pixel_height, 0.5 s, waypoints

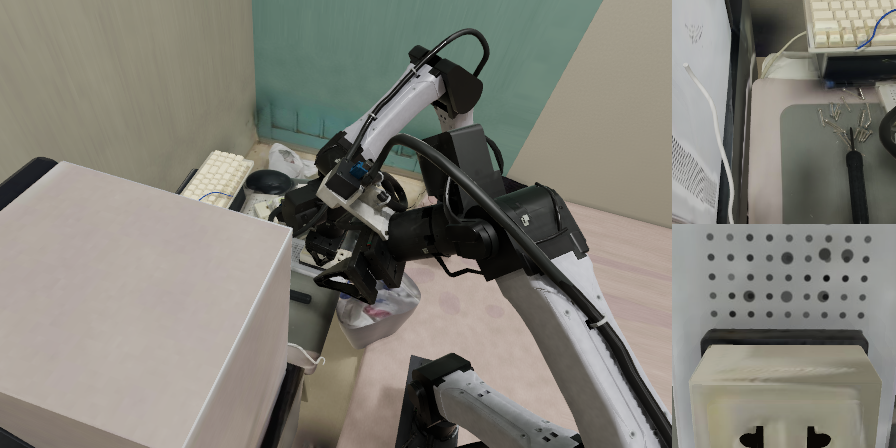R -18 677 555, -15 99 8, 35 -3 93, 46. L 3 407 338, -80 54 25, 29 -1 96, 92. Camera 722, 1 73 69, 100 -1 0

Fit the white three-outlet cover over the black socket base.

R324253041501501499537 L335250316500500500500
